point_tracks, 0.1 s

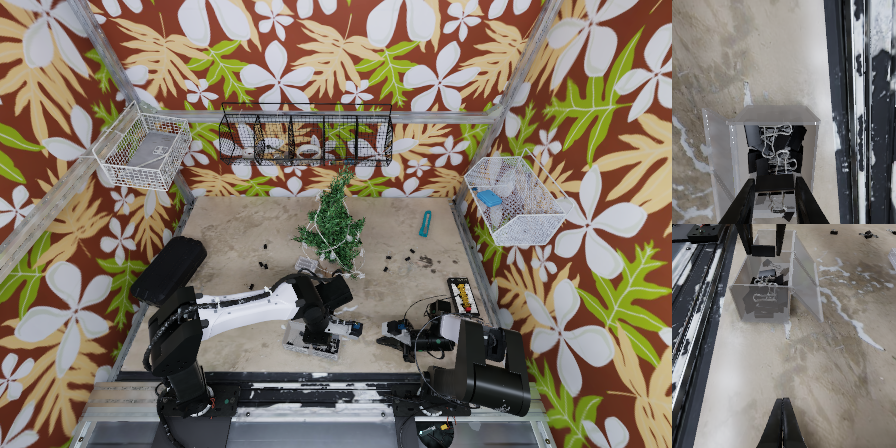R 131 342 824, -87 21 44, 13 -76 63, 0. L -29 313 789, 18 67 72, -20 74 -64, 25. Camera 891, 0 -64 -77
0: (422.7, 340.2, 0.771)
1: (381.0, 345.1, 0.818)
2: (381.2, 338.0, 0.830)
10: (315.6, 317.9, 0.703)
11: (323.6, 344.8, 0.775)
12: (327.2, 328.8, 0.803)

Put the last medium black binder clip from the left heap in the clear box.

0: (422.7, 340.3, 0.771)
1: (381.0, 345.1, 0.818)
2: (381.2, 338.0, 0.830)
10: (320.2, 317.7, 0.696)
11: (330.4, 342.8, 0.770)
12: (333.5, 331.4, 0.789)
